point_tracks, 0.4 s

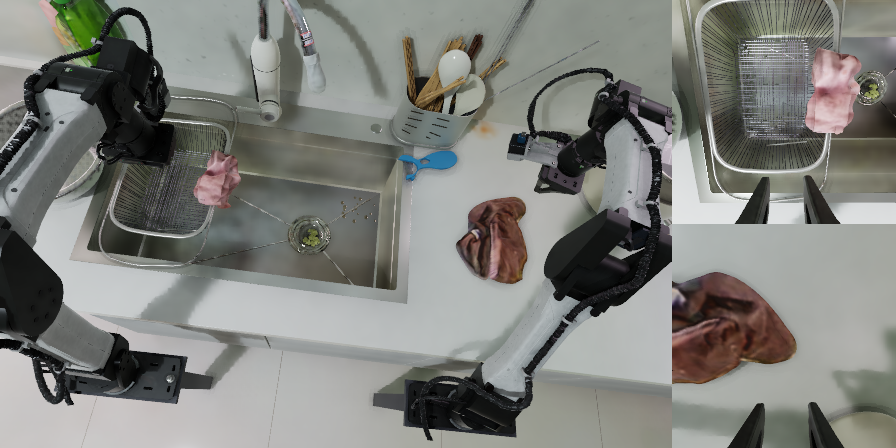R 421 -86 844, -12 30 95, 41 -85 32, 31. L -318 -118 738, -7 17 98, 99 14 5, 24. Camera 819, 10 -37 -92
0: (582.1, 155.4, 0.730)
1: (538.9, 192.4, 0.836)
2: (545.2, 171.9, 0.852)
10: (129.8, 131.3, 0.620)
11: (170.4, 159.6, 0.739)
12: (145.5, 156.0, 0.737)

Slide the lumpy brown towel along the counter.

0: (572.6, 160.1, 0.769)
1: (535.8, 199.6, 0.869)
2: (538.3, 179.9, 0.889)
10: (130.1, 131.4, 0.621)
11: (170.6, 159.8, 0.740)
12: (145.7, 156.2, 0.737)
